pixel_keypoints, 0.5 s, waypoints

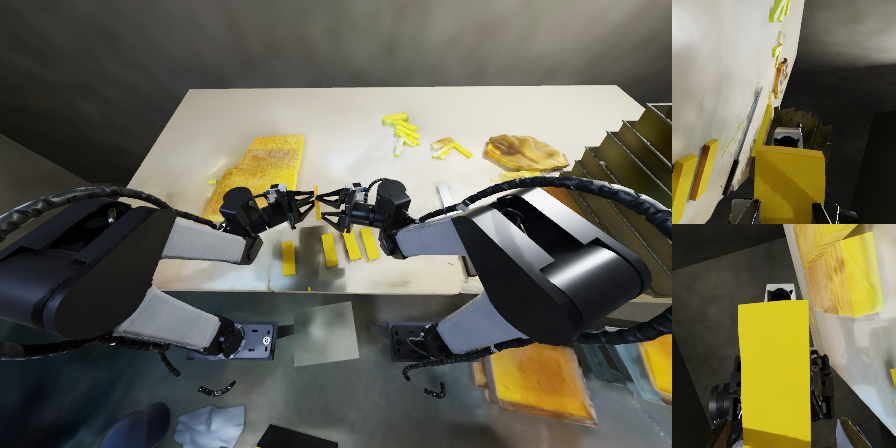R -39 -46 502, -95 -19 24, 5 68 73, 60. L -64 -71 524, 84 -42 33, -5 -68 -73, 28. Camera 571, -1 -46 -89

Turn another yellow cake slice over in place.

R542471528496444515498481524 L433497463475476541472492521
